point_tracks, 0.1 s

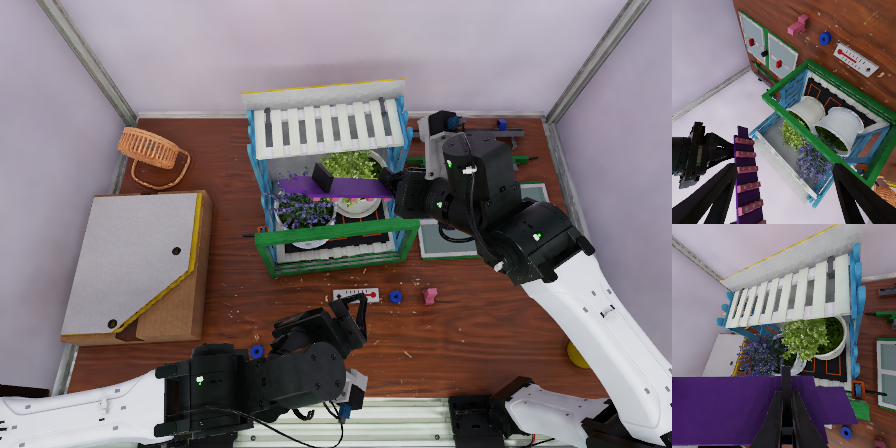R 91 -67 627, -51 -33 80, 85 -2 53, 8. L 4 125 596, 48 -38 79, -71 37 60, 83. Camera 875, -1 -42 -91
0: (450.8, 203.0, 0.532)
1: (387.2, 181.0, 0.620)
2: (401.0, 181.6, 0.635)
10: (293.4, 360.5, 0.500)
11: (315.3, 316.1, 0.627)
12: (365.1, 299.4, 0.564)

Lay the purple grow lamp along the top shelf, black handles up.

0: (438.6, 176.1, 0.526)
1: (387.7, 137.1, 0.607)
2: (398.9, 136.7, 0.616)
10: (293.5, 360.5, 0.500)
11: (315.2, 316.1, 0.627)
12: (365.5, 299.2, 0.564)
